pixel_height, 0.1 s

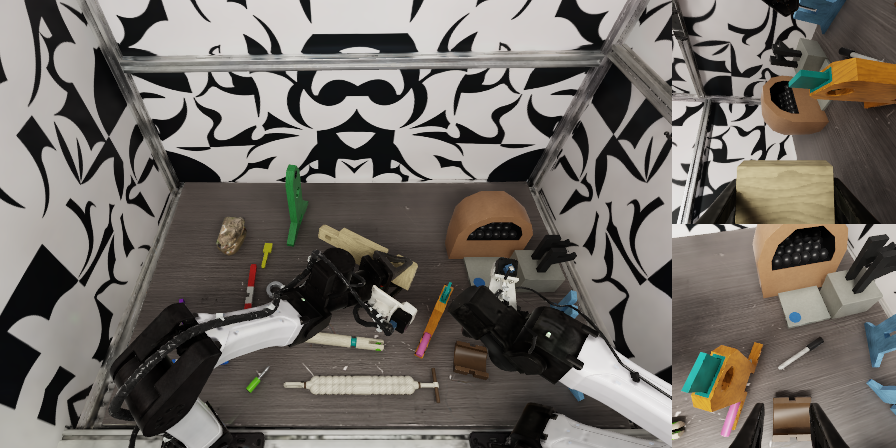R 290 679 341, 22 69 69, 96 -4 -26, 31. L 132 675 416, 87 25 43, -15 96 -24, 60. Camera 882, 0 78 63, 100 0 0

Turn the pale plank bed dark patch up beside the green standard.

R487309203500500500501 L402262260530505484486
